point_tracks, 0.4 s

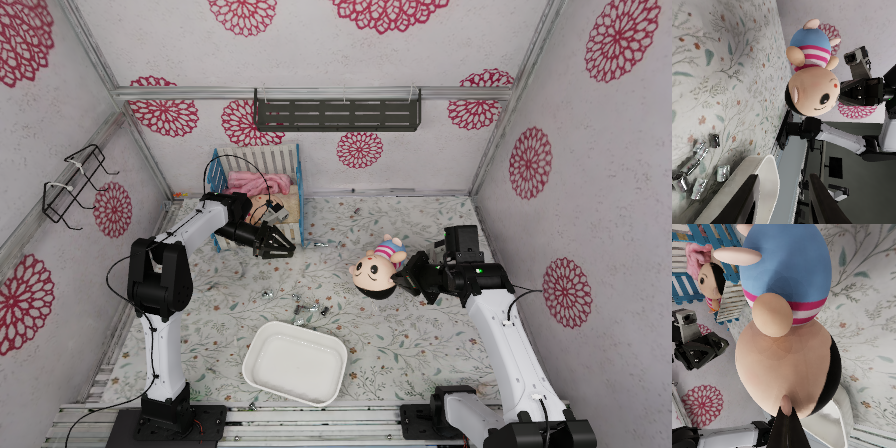R 142 123 754, -59 12 80, 55 78 29, 1. L -121 69 852, 93 36 7, 24 -45 -86, 35. Camera 889, -2 -64 -77
0: (441.3, 277.9, 0.659)
1: (394.9, 273.8, 0.751)
2: (399.4, 280.5, 0.757)
10: (246.2, 234.0, 0.843)
11: (291.1, 246.3, 0.828)
12: (288.5, 254.3, 0.876)

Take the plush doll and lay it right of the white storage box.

0: (457.7, 299.7, 0.659)
1: (417.8, 291.1, 0.767)
2: (421.2, 298.6, 0.768)
10: (244.8, 234.2, 0.839)
11: (289.7, 245.8, 0.821)
12: (287.5, 254.8, 0.868)
